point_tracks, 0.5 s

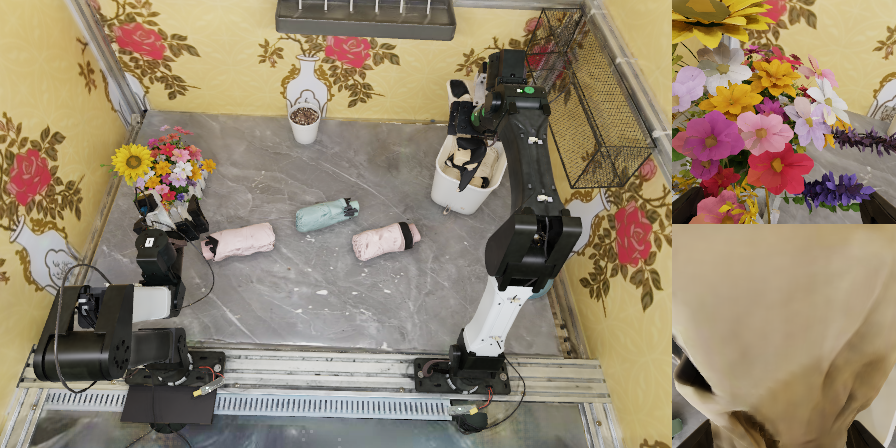R 291 -214 910, -3 -7 100, 99 12 4, 72. L -364 -41 931, -15 -78 60, 97 -24 -6, 91. Camera 927, 3 -52 -85
0: (490.0, 116.5, 0.790)
1: (447.6, 123.8, 0.908)
2: (488.7, 129.3, 0.912)
10: (169.8, 249.4, 0.859)
11: (197.8, 199.7, 0.928)
12: (151.3, 211.6, 0.935)

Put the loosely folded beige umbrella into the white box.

0: (506.4, 92.1, 0.809)
1: (481.9, 90.5, 0.925)
2: (503.4, 99.5, 0.924)
10: (169.7, 249.4, 0.859)
11: (197.7, 199.6, 0.928)
12: (151.2, 211.6, 0.935)
